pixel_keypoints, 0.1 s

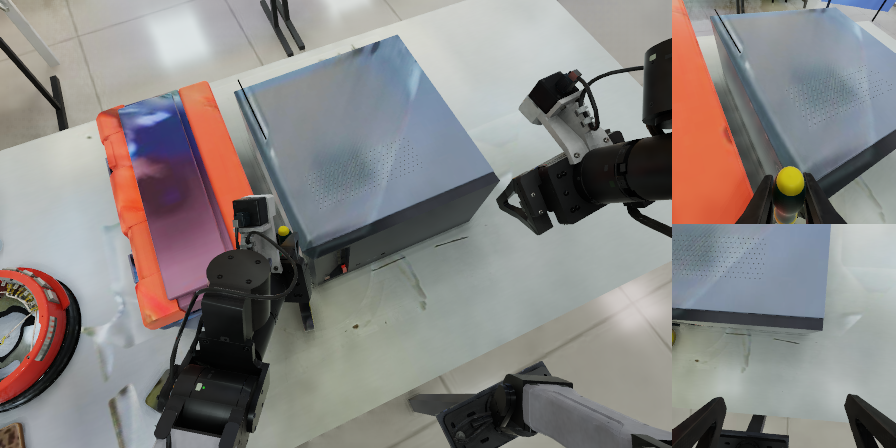R 249 -48 483, -23 1 97, 88 -43 21, 89. L -71 23 544, 16 -57 81, 98 -2 -21, 23. Camera 713, 0 -41 -91

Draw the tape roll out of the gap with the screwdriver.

R788423500661471499730416501 L423638488456542497442543488
